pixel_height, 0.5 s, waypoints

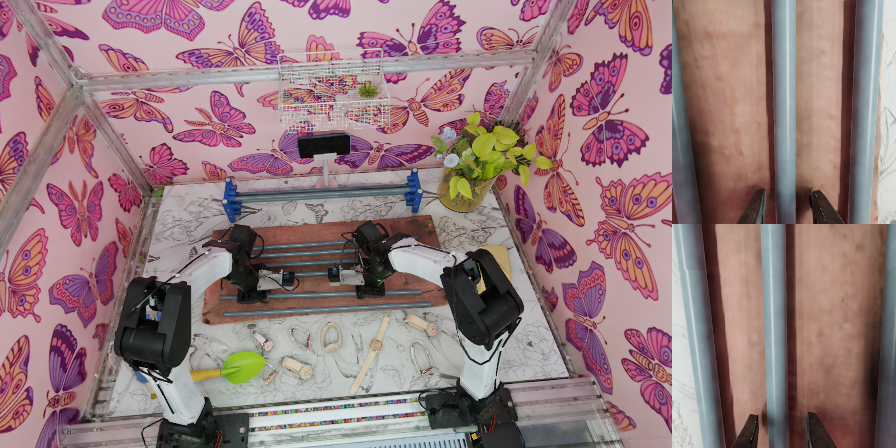R 53 920 410, -30 95 0, -2 -1 100, 29. L -203 921 397, 29 96 1, 2 0 -100, 30. Camera 943, -1 83 56, 100 1 0

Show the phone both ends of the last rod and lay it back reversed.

R361293014500499499496 L267296013500500500496
